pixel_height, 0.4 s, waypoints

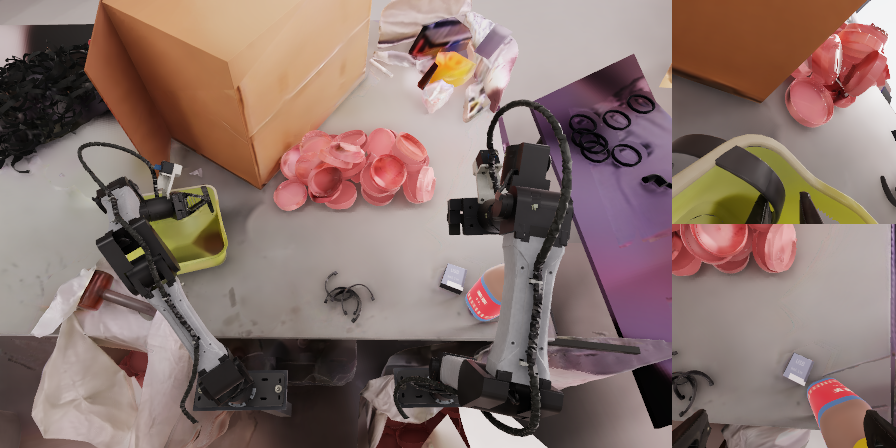R 252 655 374, -3 88 48, 100 1 4, 93. L -376 868 559, 79 39 48, 61 -62 -49, 19. Camera 974, -2 88 48, 100 2 0

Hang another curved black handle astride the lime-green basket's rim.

R475217319 L191200136493493511499
